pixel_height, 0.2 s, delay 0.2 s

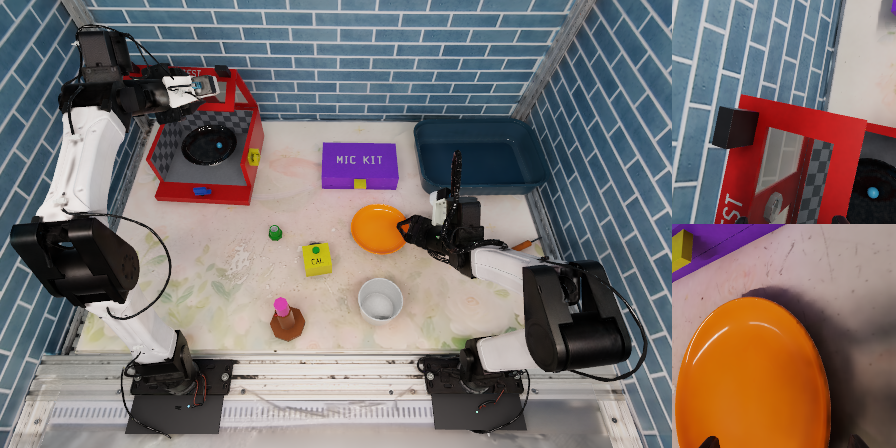R 191 780 451, -46 66 60, 82 58 -1, 56. L -284 508 619, 43 52 74, 18 76 -63, 37. Camera 833, 1 86 51, 100 -1 0

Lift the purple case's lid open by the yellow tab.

R400212079520507486501 L189116287503501514493
